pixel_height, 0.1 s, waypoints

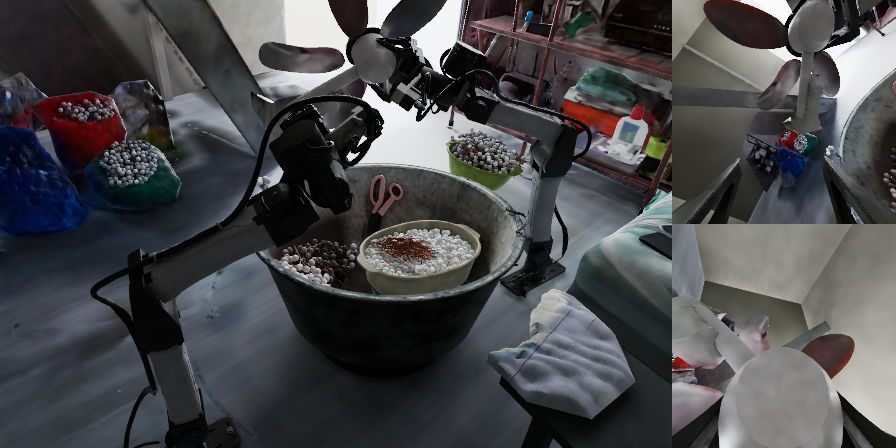R 76 317 1031, -91 -40 -8, 41 -88 -22, 78. L -43 363 807, -18 -9 98, 47 87 17, 80. Camera 935, 0 58 82, 100 0 0

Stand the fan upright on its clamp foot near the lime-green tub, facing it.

R380056608489517495459 L315130564499500501499
